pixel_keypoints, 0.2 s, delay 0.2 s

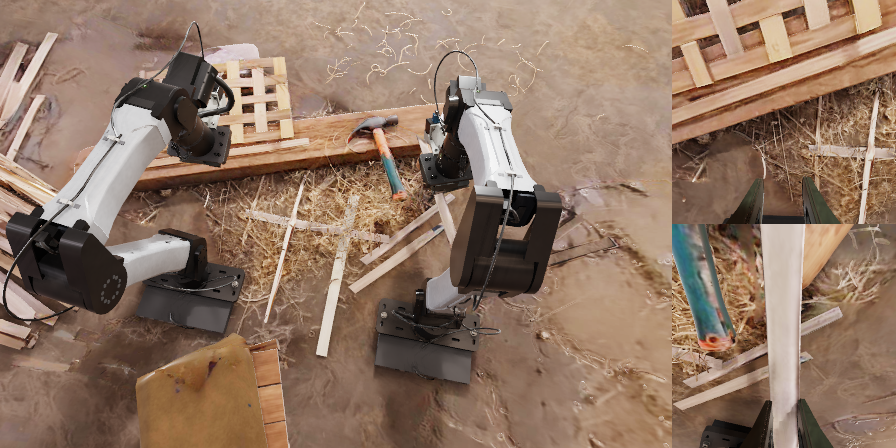R 206 -70 857, -2 40 91, 98 -16 9, 18. L -236 -132 832, 2 14 99, 99 16 -5, 29. Camera 872, 2 -41 -91

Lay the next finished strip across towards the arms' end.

R581399493563449495573444495 L338333481379364484352358486
